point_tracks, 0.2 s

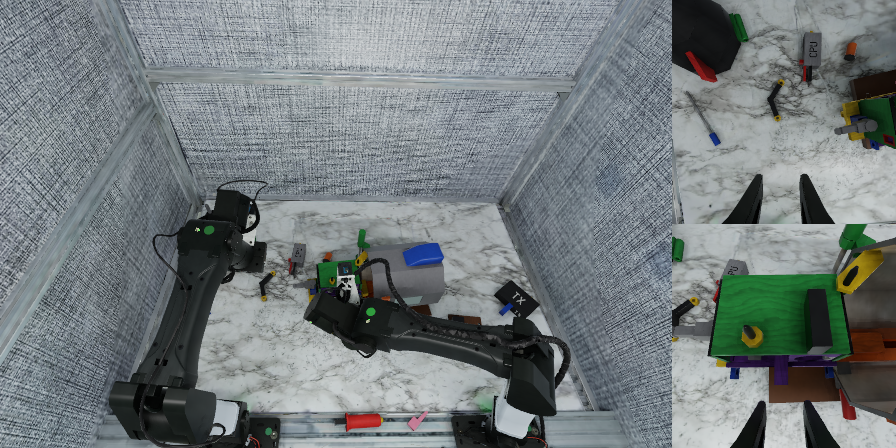R 20 190 795, -9 -10 99, 99 -8 8, 27. L -197 87 753, 2 26 97, 100 8 -4, 27. Camera 900, 3 -63 -78
0: (350.7, 320.5, 0.676)
1: (334.7, 302.2, 0.793)
2: (353.8, 300.4, 0.797)
10: (235.0, 252.4, 0.637)
11: (261.4, 262.4, 0.752)
12: (241.4, 260.6, 0.754)

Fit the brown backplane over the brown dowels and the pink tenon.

0: (368.1, 326.1, 0.643)
1: (348.2, 307.9, 0.760)
2: (368.2, 305.5, 0.765)
10: (235.0, 252.4, 0.637)
11: (261.4, 262.4, 0.752)
12: (241.2, 260.6, 0.754)
